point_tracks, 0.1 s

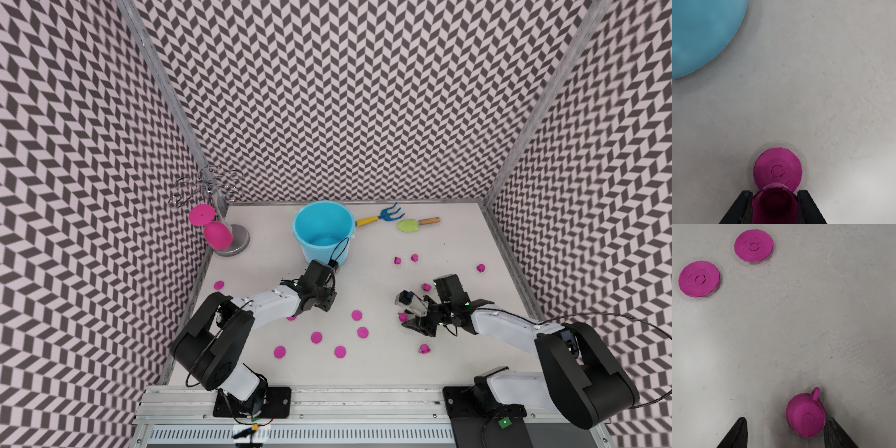R 221 294 855, -60 34 72, 35 -70 62, 44. L -31 229 905, 28 20 94, 86 38 -34, 25. Camera 887, -2 -64 -77
0: (440.7, 314.3, 0.768)
1: (405.0, 327.9, 0.835)
2: (408.8, 309.0, 0.875)
10: (313.5, 295.0, 0.793)
11: (332.4, 296.6, 0.898)
12: (320.8, 290.1, 0.913)

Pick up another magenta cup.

0: (434.9, 310.8, 0.780)
1: (402.5, 324.7, 0.854)
2: (407.4, 306.2, 0.893)
10: (316.1, 293.4, 0.801)
11: (333.8, 294.0, 0.908)
12: (323.8, 288.7, 0.921)
